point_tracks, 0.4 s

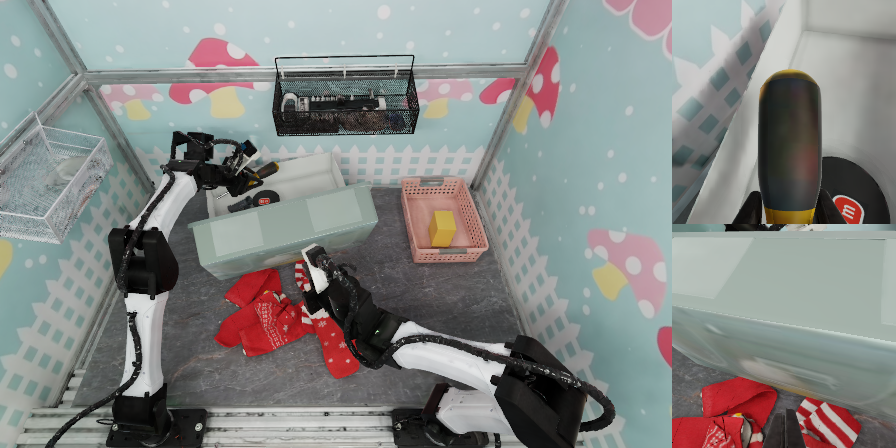R -65 99 757, -57 -48 66, 81 -46 36, 0. L -234 -131 1001, 64 -2 77, 55 70 -45, 29. Camera 881, 0 -62 -78
0: (338.0, 303.3, 0.677)
1: (302.9, 271.1, 0.753)
2: (310.5, 266.4, 0.761)
10: (218.4, 175.6, 0.909)
11: (259.6, 184.7, 0.990)
12: (251.9, 173.8, 1.012)

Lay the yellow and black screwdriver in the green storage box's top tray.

0: (337.6, 303.1, 0.679)
1: (303.1, 270.4, 0.755)
2: (310.8, 265.9, 0.762)
10: (219.6, 185.7, 0.956)
11: (256.2, 192.9, 1.045)
12: (251.6, 185.9, 1.059)
